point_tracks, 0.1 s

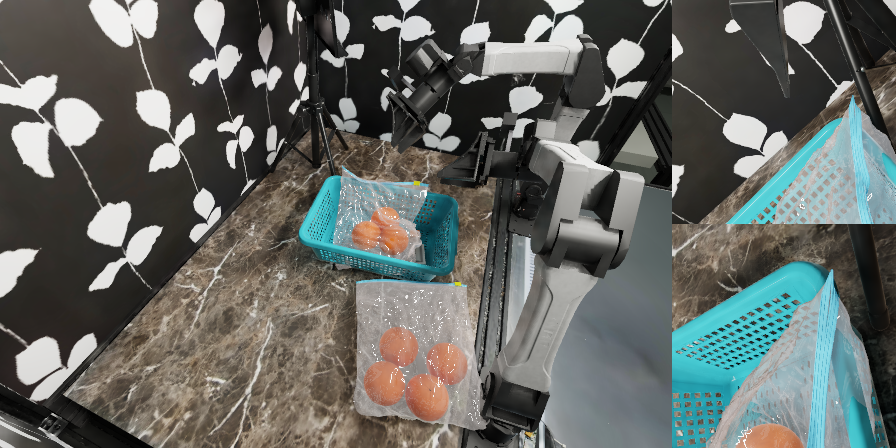R 160 -196 859, -69 67 28, 38 1 92, 74. L 246 -103 774, -91 -18 38, 37 6 93, 74. Camera 677, 0 -71 -70
0: (436.2, 109.8, 0.826)
1: (395.3, 141.8, 0.816)
2: (403.2, 149.9, 0.903)
10: (502.1, 185.7, 0.729)
11: (445.9, 182.1, 0.818)
12: (442.7, 174.4, 0.731)

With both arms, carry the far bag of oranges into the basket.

0: (435.8, 109.2, 0.822)
1: (395.3, 141.1, 0.810)
2: (402.6, 149.9, 0.897)
10: (504.0, 182.9, 0.724)
11: (447.9, 179.0, 0.815)
12: (443.9, 171.7, 0.729)
